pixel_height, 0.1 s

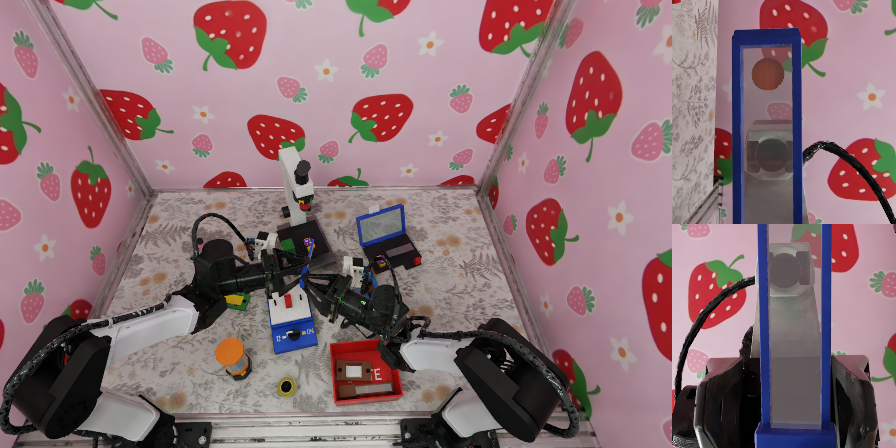R -65 666 396, -88 -8 47, -13 99 -8, 26. L -75 664 431, 95 12 28, 11 -99 7, 47. Camera 884, 0 77 64, 100 1 0

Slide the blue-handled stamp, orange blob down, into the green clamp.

R307282218500500500490 L304265219498497500499
